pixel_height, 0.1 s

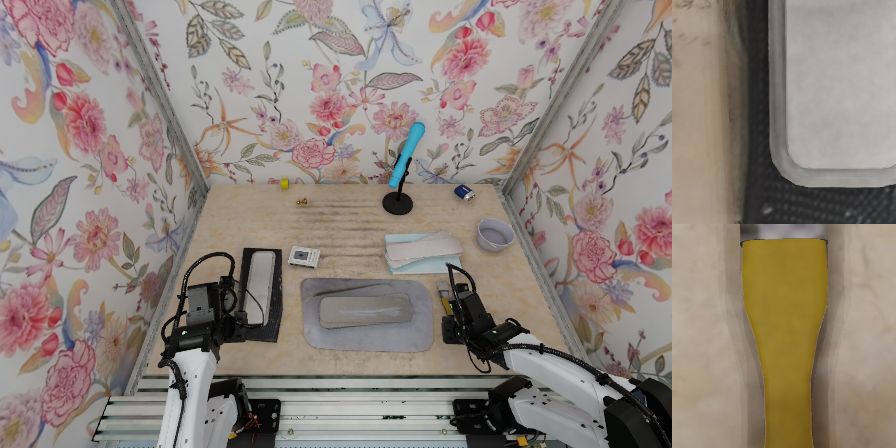R 314 846 339, 3 85 52, 100 -1 -3, 17. L -259 770 315, -1 87 49, 100 0 2, 39. Camera 863, 0 77 64, 100 1 0

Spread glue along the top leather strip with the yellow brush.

R456321046495499500496 L235323093500500500499
